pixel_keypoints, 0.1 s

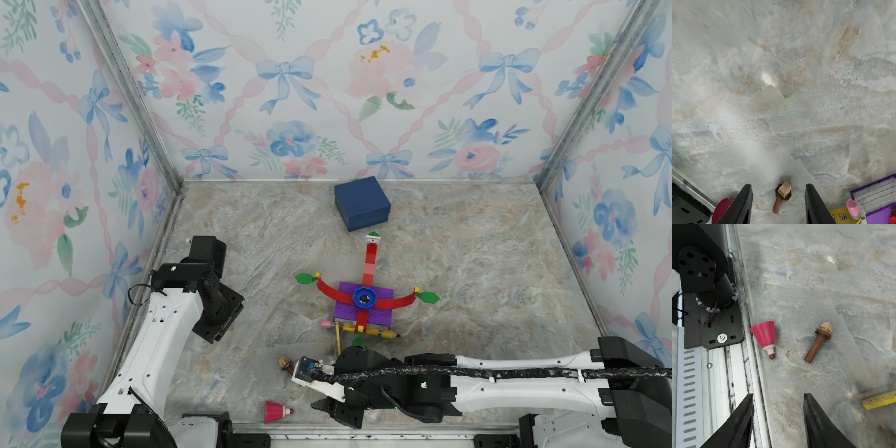R -30 313 712, -69 34 64, 22 -75 63, 36. L -227 205 804, 1 48 88, 52 -75 41, 38. Camera 881, 0 -62 -78

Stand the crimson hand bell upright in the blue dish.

R523771540472809518473765514 L374622500401628502381667498
